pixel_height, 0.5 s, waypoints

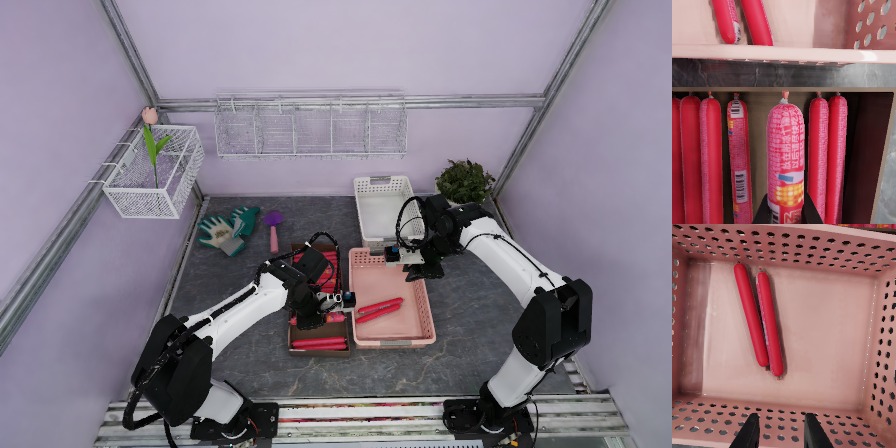R 192 716 418, -39 92 -3, -10 -1 99, 28. L -37 782 324, 33 94 2, 7 0 -100, 16. Camera 870, 0 77 64, 100 0 0

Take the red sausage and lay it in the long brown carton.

R408277145501481492499 L323319088499500499495
